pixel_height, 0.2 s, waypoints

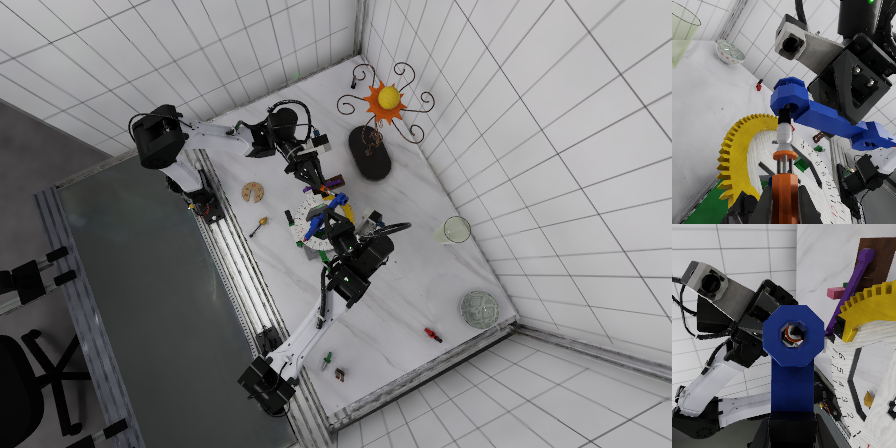R -21 733 154, -45 34 83, 13 94 -31, 25. L -51 769 252, 60 9 -79, -58 -63 -51, 16. Camera 976, 0 98 17, 100 0 0

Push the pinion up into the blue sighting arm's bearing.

R329215243500500500475 L319184209500501499484
